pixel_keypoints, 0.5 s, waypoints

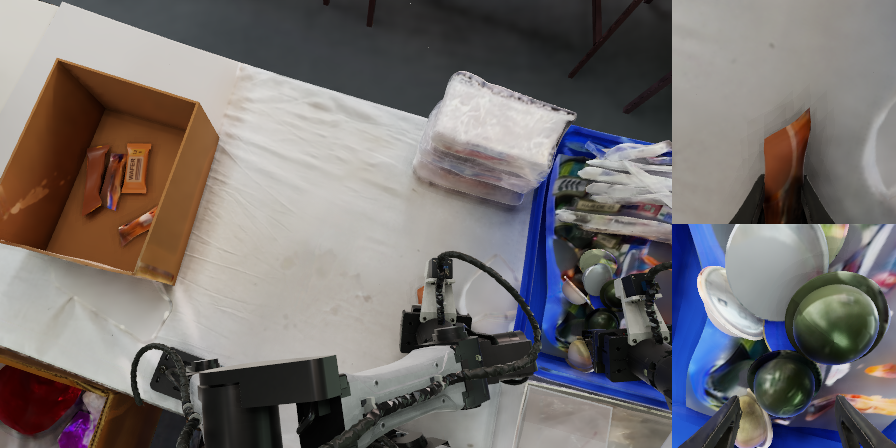R 425 171 689, 4 -11 99, 99 -10 -5, 68. L 148 144 738, 2 -22 98, 100 5 -1, 24. Camera 775, 0 -23 -97

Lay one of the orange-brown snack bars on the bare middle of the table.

R814701538735658531794651531 L598684519597636517574634516
